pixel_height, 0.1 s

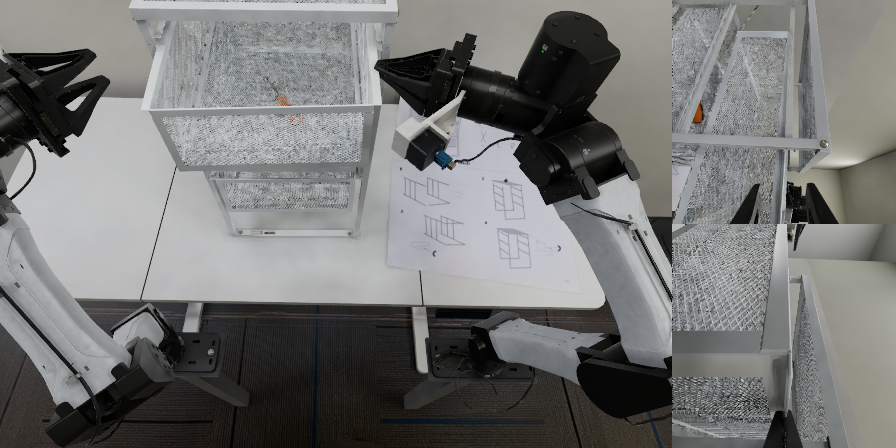R 64 324 398, -93 0 37, -1 -100 -3, 3. L -278 321 383, 60 6 80, 3 -100 5, 33. Camera 828, 1 87 50, 100 -2 0

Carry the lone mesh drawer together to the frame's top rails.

R383070502496499501497 L091071507500501499501
